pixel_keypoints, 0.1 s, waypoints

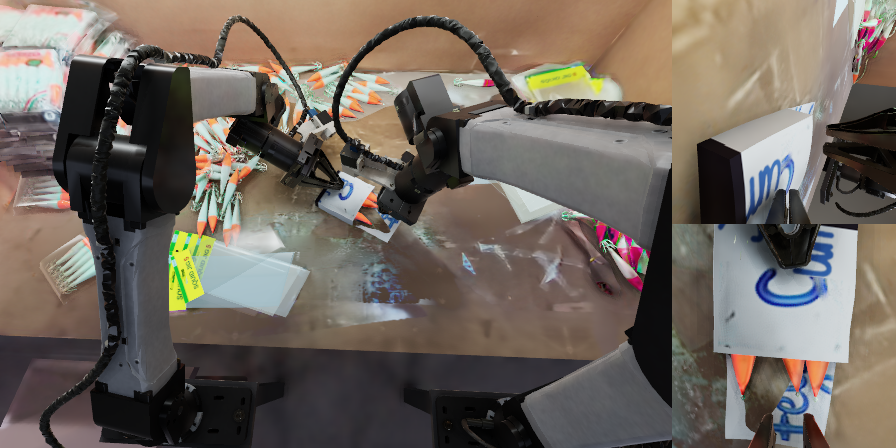R 87 -33 572, -27 26 93, 46 -81 36, 18. L 1 -73 597, 84 46 28, 42 -23 -88, 4. Camera 549, -2 -42 -91

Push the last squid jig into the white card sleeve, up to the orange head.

R589426478547479482555457480 L444390498505443498497449505
